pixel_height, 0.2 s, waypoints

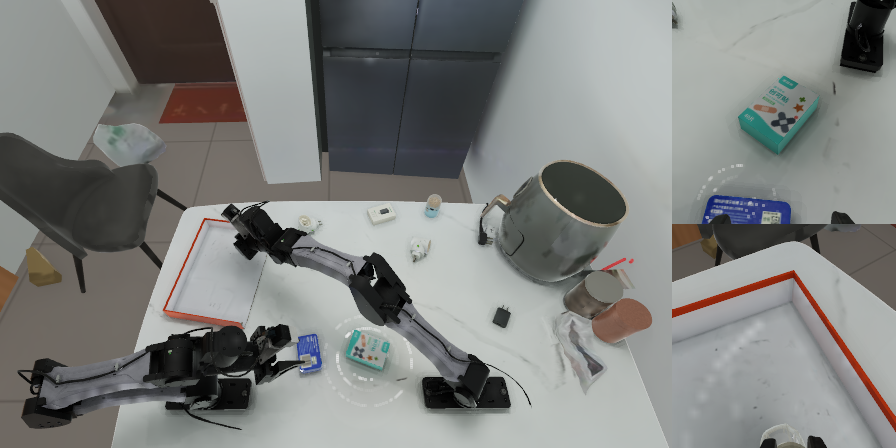R -297 872 566, -68 55 49, 57 -2 82, 16. L -108 814 224, 84 50 21, 26 -3 -96, 47. Camera 980, -2 82 57, 100 3 0

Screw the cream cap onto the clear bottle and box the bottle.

R244244072496503495484 L296352166499500500501
